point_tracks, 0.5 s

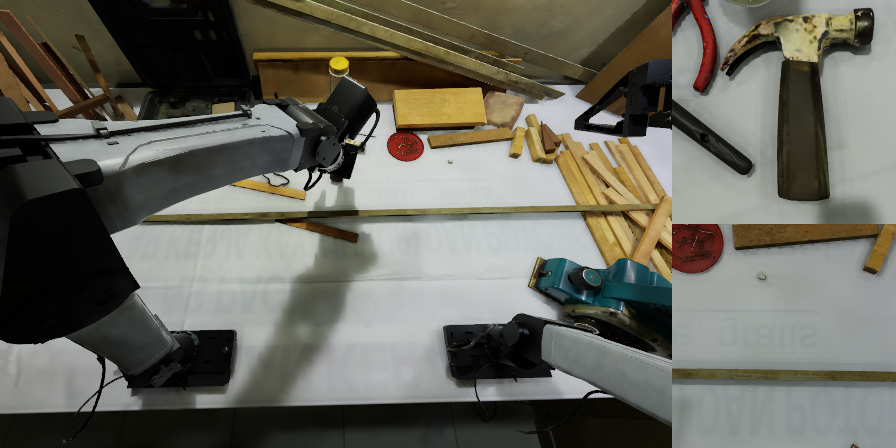R 361 -130 284, -1 -13 99, 100 -3 0, 95. L -7 -149 527, 7 -19 98, 96 28 -1, 57. Camera 539, 0 -36 -93
0: (834.5, 65.5, 0.165)
1: (579.5, 121.2, 0.284)
2: (671.0, 118.3, 0.285)
10: (327.6, 154.0, 0.410)
11: (349.0, 164.3, 0.527)
12: (317.2, 155.1, 0.528)

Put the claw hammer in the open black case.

10: (336.1, 152.9, 0.419)
11: (354.7, 162.0, 0.536)
12: (323.3, 153.3, 0.536)
